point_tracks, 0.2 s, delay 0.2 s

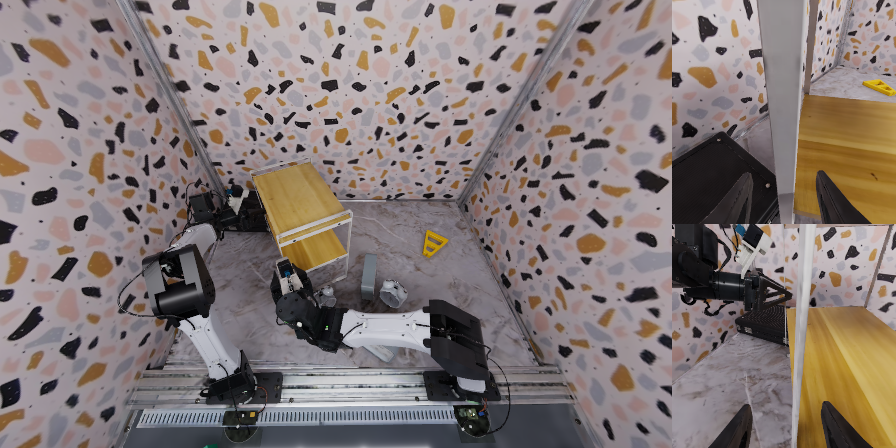R -145 135 645, -43 -57 70, 90 -33 29, 48. L -271 -59 813, 76 -34 55, 63 60 -50, 49. Camera 791, 2 -64 -77
0: (298.5, 305.9, 0.561)
1: (273.6, 276.1, 0.636)
2: (296.3, 266.8, 0.655)
10: (226.4, 218.6, 0.747)
11: (265.2, 213.1, 0.795)
12: (256.5, 202.4, 0.830)

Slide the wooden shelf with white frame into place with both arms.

0: (299.1, 303.2, 0.563)
1: (274.2, 274.3, 0.639)
2: (296.9, 264.9, 0.658)
10: (227.3, 217.8, 0.747)
11: (266.0, 212.3, 0.796)
12: (257.3, 201.7, 0.830)
